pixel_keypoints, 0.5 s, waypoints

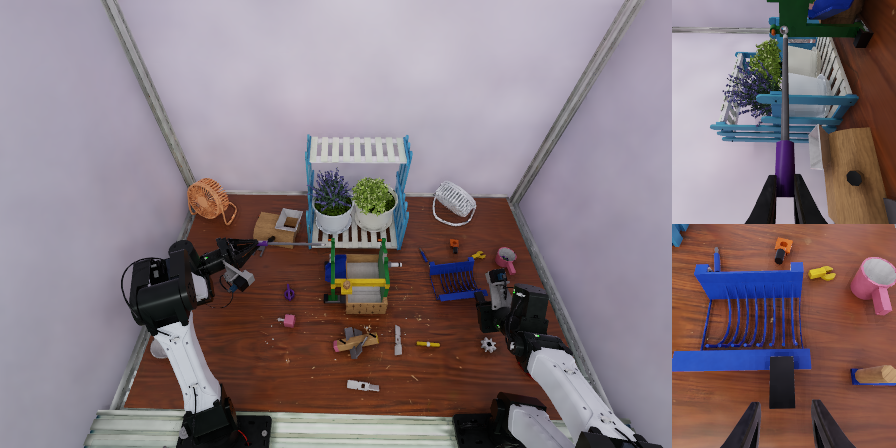R 391 209 869, 1 -11 99, 99 -12 -2, 38. L -228 58 934, 87 -38 32, 0 63 77, 13. Camera 882, 0 -63 -77

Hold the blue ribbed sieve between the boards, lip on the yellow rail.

R668646523633622520658617520 L377558500420534495418528506
